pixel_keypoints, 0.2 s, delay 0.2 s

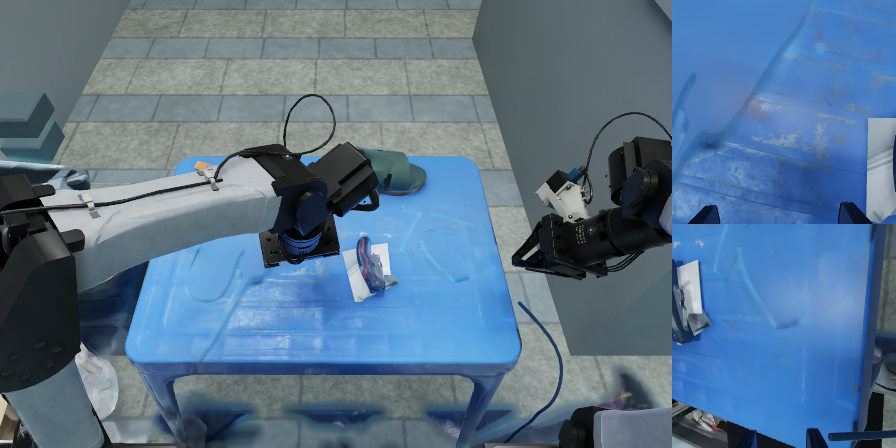R 280 55 666, -45 32 83, 89 26 38, 25. L -60 33 690, -11 22 97, 97 -17 15, 59. Camera 692, 0 -59 -81

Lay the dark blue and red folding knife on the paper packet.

R764520500676550499700562501 L456509494481525496428540495
